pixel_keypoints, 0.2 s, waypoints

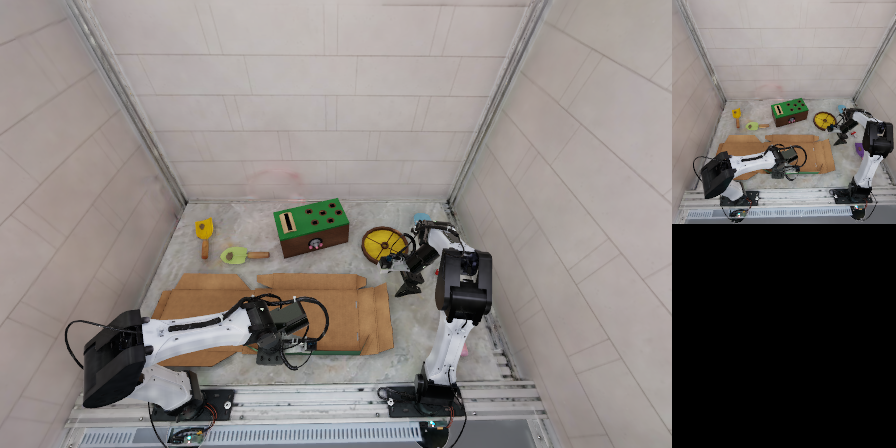R 189 190 929, -54 65 53, 17 70 -69, 93. L -167 357 801, -1 59 81, 1 -81 59, 2. Camera 893, 1 -64 -77

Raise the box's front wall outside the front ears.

R578556542547566535558608542 L435671512442686506442694512
